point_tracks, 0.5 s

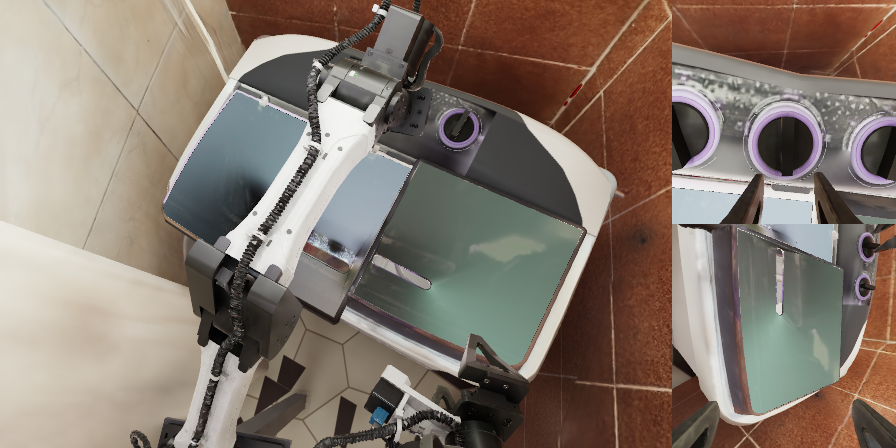R 150 179 492, 11 -48 87, 28 -82 -49, 93. L 107 -183 647, 33 -20 92, 92 27 -27, 35. Camera 1102, -7 -31 -95
0: (478.5, 470.0, 0.388)
1: (439.9, 398.5, 0.520)
2: (479.8, 338.9, 0.464)
10: (386.6, 104.8, 0.536)
11: (418.9, 113.7, 0.640)
12: (385.8, 106.9, 0.654)

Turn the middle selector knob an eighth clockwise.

0: (478.6, 470.1, 0.388)
1: (439.8, 398.4, 0.520)
2: (480.0, 338.9, 0.464)
10: (388.9, 103.6, 0.551)
11: (421.8, 109.2, 0.652)
12: (389.2, 102.1, 0.667)
